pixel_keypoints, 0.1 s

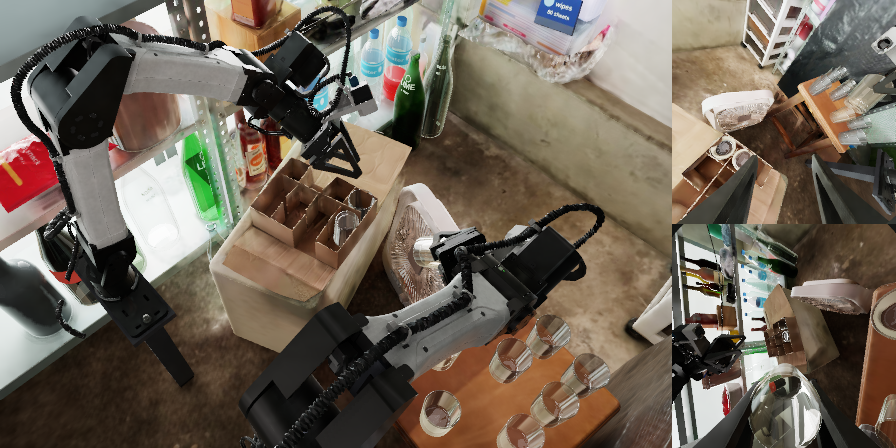R 162 42 794, -18 -30 94, 38 86 35, 50. L 30 -100 914, 74 58 33, 0 49 -87, 56. Camera 960, 0 -56 -83

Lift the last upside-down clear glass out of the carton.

R645619454616572483624596456 L469354513512448538506415536
